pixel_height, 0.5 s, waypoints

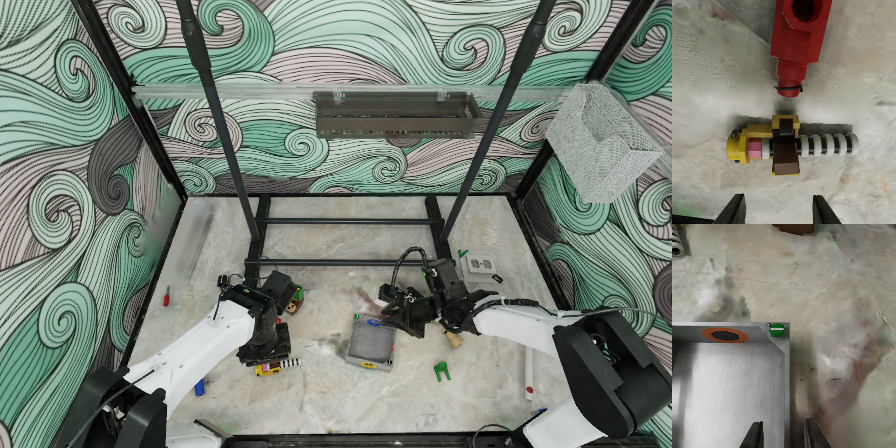R 130 777 336, -71 69 15, 20 0 98, 21. L -141 765 238, 0 100 -2, 98 1 22, 37. Camera 844, 1 78 63, 100 -1 0

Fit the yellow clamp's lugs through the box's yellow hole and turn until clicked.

R379320044499500498499 L273358057503497500501
